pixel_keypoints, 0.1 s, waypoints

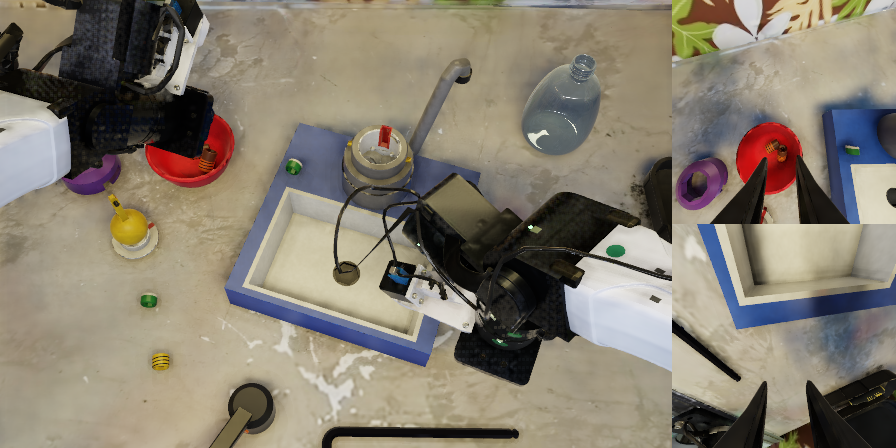R 163 109 645, 16 33 93, 38 -89 25, 38. L -158 -123 725, 22 -16 96, 94 30 -17, 29. Camera 696, 0 -48 -88

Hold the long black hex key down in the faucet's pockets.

R622671467611756464621674472 L304335500381346499338326501
